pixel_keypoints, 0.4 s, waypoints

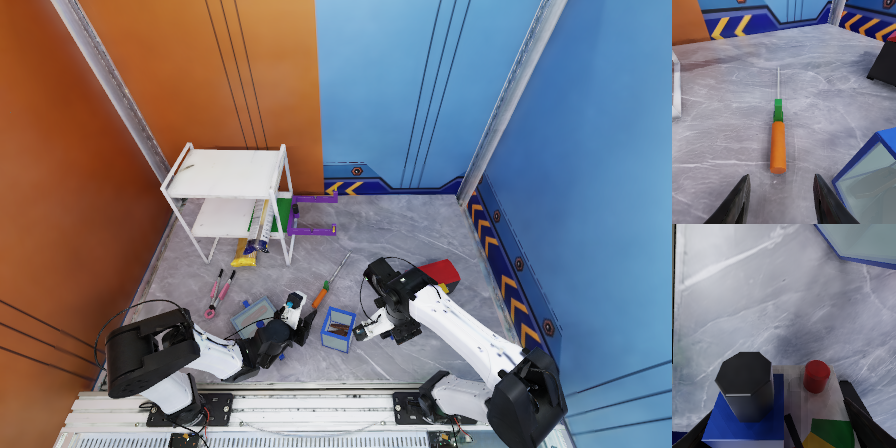R 156 257 780, 10 52 84, -42 -75 52, 76. L -83 247 856, 50 -38 78, 85 38 -36, 45. Camera 879, -1 -64 -76

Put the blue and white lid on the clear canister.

R559608480551649491542619465 L442667496480637495459617498
